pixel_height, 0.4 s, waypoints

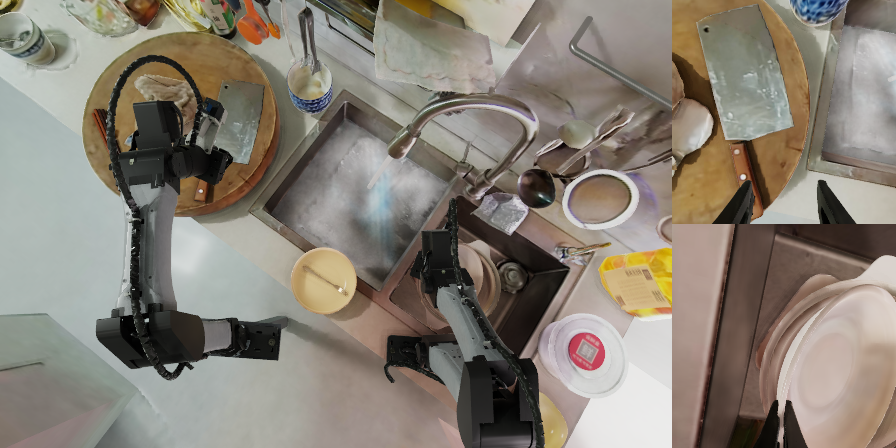R 245 956 92, 20 95 24, 92 -10 -38, 4. L -245 742 300, 20 87 45, 91 0 -41, 46. Camera 952, 0 98 20, 100 0 0

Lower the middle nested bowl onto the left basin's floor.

R448266100489503483496 L219156210500500500501
